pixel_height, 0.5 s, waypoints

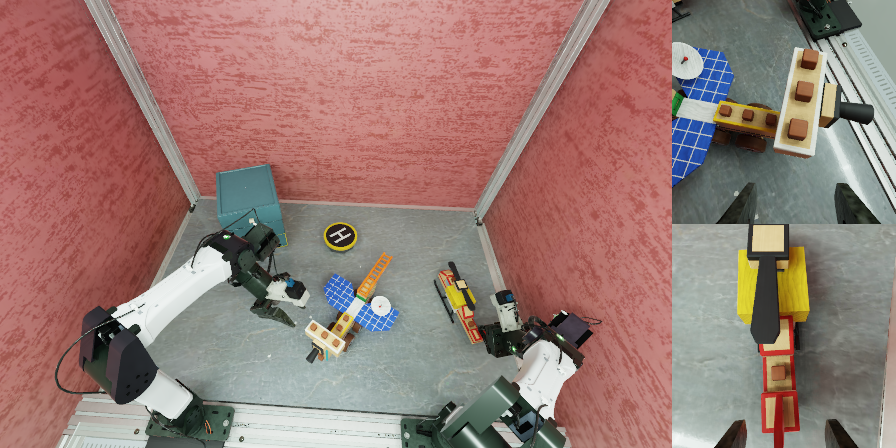R 405 776 289, -12 78 61, 98 2 17, 49. L -92 684 287, 65 68 -34, -42 -6 -91, 49. Camera 896, 1 77 64, 100 -1 0

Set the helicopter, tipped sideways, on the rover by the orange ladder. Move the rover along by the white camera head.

R487334101516494502501 L299314220502515493501
